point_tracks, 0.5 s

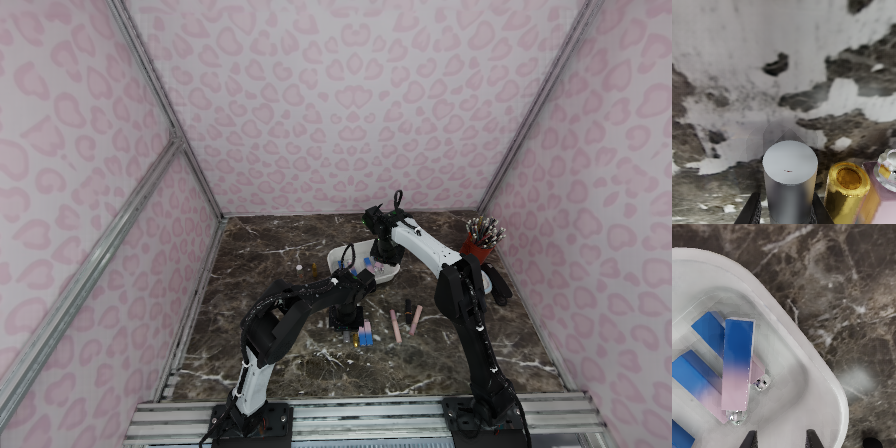R 179 134 953, 15 55 82, 91 24 -33, 29. L 31 339 867, 1 76 64, 100 0 -2, 27. Camera 893, -1 -66 -75
0: (387.5, 245.6, 0.855)
1: (380.6, 260.3, 0.961)
2: (394.2, 264.3, 0.945)
10: (346.3, 309.6, 0.789)
11: (353.2, 330.9, 0.866)
12: (338.3, 330.8, 0.867)

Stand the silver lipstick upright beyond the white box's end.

0: (389.9, 242.8, 0.836)
1: (382.0, 257.7, 0.943)
2: (395.7, 261.8, 0.928)
10: (347.4, 308.6, 0.793)
11: (354.3, 329.4, 0.871)
12: (339.6, 329.4, 0.872)
